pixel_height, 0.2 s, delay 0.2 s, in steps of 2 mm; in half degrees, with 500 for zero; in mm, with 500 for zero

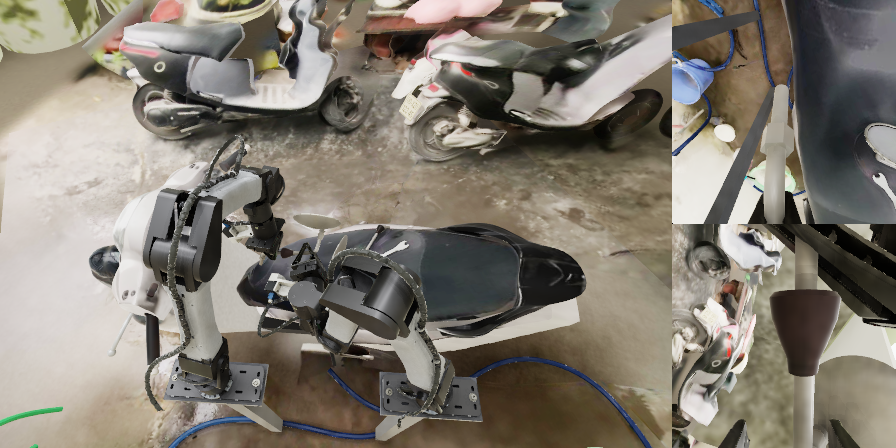R -61 762 439, -8 11 99, -35 -93 8, 46. L -160 800 454, 8 98 -18, 27 15 95, 8. Camera 1834, 0 82 57, 100 0 0

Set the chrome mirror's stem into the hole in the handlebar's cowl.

R309253536500499500504 L274254517500500499492
